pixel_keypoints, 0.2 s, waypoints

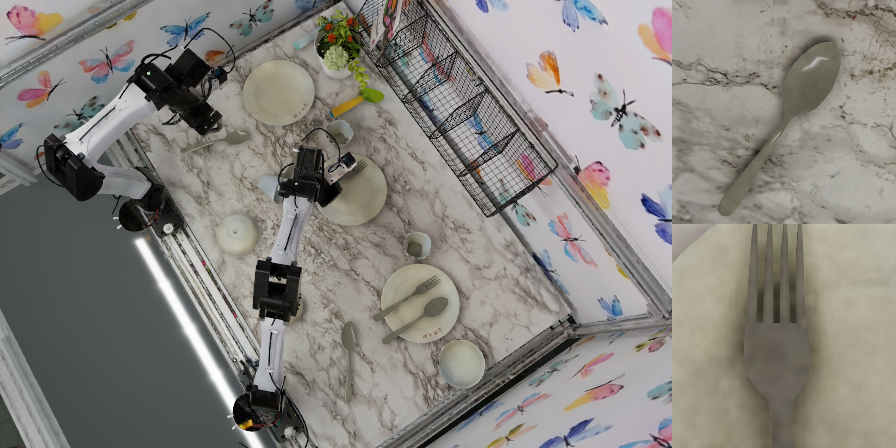R -3 -111 1472, 43 -14 89, 59 79 -16, 9. L -326 -272 1357, 17 7 98, 71 68 -17, 89. Camera 1445, 0 -23 -97

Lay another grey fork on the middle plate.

R478446507496433506505451503 L348316500386359500354315500
